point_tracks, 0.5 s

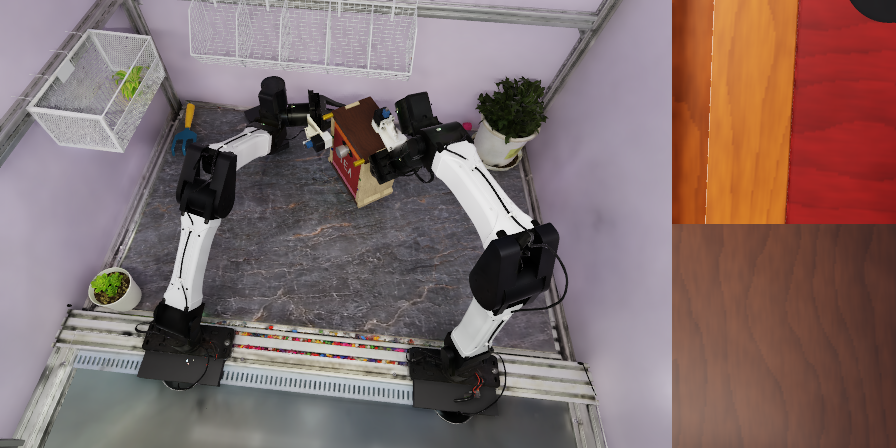R 120 -138 860, -26 2 97, 88 -40 25, 67. L 20 -288 938, 99 -8 6, -2 48 88, 13. Camera 888, 2 -50 -87
0: (409.9, 155.3, 0.744)
1: (370.9, 172.4, 0.850)
2: (402.2, 159.1, 0.871)
10: (297.0, 114.9, 0.931)
11: (343.5, 116.8, 0.953)
12: (343.9, 107.1, 0.924)

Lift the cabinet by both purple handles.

0: (406.8, 163.3, 0.769)
1: (371.6, 179.5, 0.876)
2: (398.2, 168.2, 0.895)
10: (298.4, 125.5, 0.964)
11: (343.3, 126.2, 0.981)
12: (343.6, 120.7, 0.964)
